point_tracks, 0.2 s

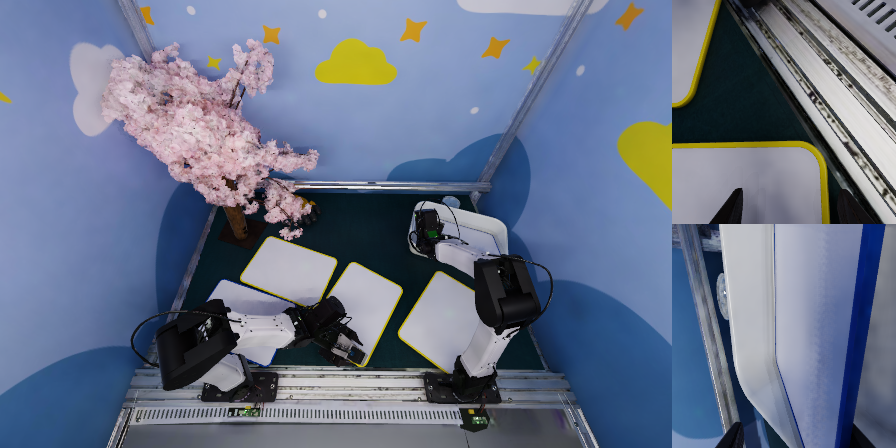R 346 25 988, 40 -17 90, -24 93 28, 52. L 52 371 790, 70 58 42, -50 81 -29, 56. Camera 888, 1 -63 -78
0: (428.4, 238.3, 0.880)
1: (435.1, 221.7, 0.978)
2: (428.4, 240.2, 0.998)
10: (324.4, 335.4, 0.740)
11: (347.6, 365.1, 0.779)
12: (360.3, 340.3, 0.801)

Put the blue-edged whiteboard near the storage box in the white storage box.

0: (428.8, 241.8, 0.861)
1: (434.3, 226.0, 0.965)
2: (426.7, 247.7, 0.980)
10: (324.5, 335.3, 0.740)
11: (347.6, 365.2, 0.779)
12: (360.4, 340.1, 0.801)
